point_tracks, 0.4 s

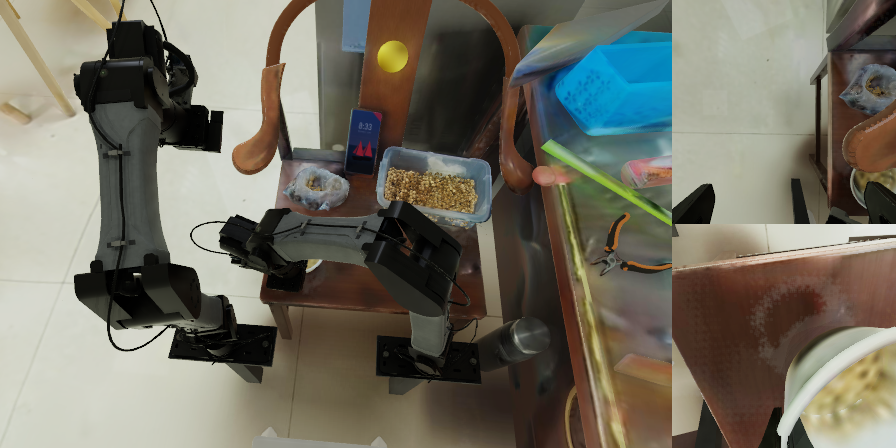R -87 101 855, 9 27 96, 15 -95 26, 5. L -253 -150 703, 0 4 100, 100 6 0, 92. Camera 847, 2 -49 -87
0: (283.4, 261.0, 0.740)
1: (294.3, 277.0, 0.852)
2: (296.3, 265.6, 0.858)
10: (163.0, 117.9, 0.583)
11: (224.1, 140.6, 0.703)
12: (160.5, 136.5, 0.703)

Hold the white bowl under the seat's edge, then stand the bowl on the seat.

0: (279.6, 251.2, 0.707)
1: (287.7, 266.9, 0.821)
2: (289.6, 257.4, 0.826)
10: (163.0, 117.9, 0.583)
11: (224.1, 140.5, 0.703)
12: (160.5, 136.5, 0.703)
